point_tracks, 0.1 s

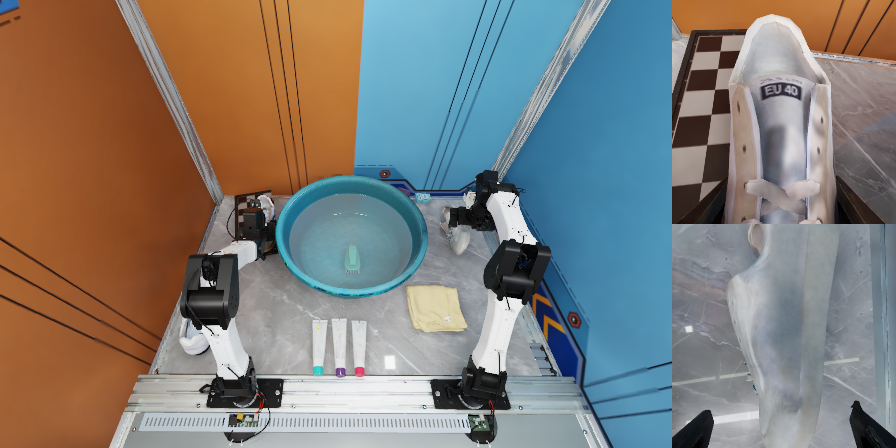R 457 10 982, 6 39 92, 99 10 -10, 95. L -263 9 1021, -7 -25 97, 99 -13 4, 67. Camera 882, 0 -64 -77
0: (478.4, 212.2, 0.872)
1: (447.7, 225.1, 0.988)
2: (481.0, 228.4, 0.977)
10: (258.6, 235.7, 0.905)
11: (276.7, 224.9, 1.023)
12: (253.3, 228.0, 1.019)

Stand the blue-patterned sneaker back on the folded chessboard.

0: (478.4, 212.2, 0.872)
1: (447.6, 225.1, 0.988)
2: (481.1, 228.4, 0.976)
10: (253.9, 233.5, 0.904)
11: (262.3, 221.4, 1.019)
12: (249.6, 224.1, 1.012)
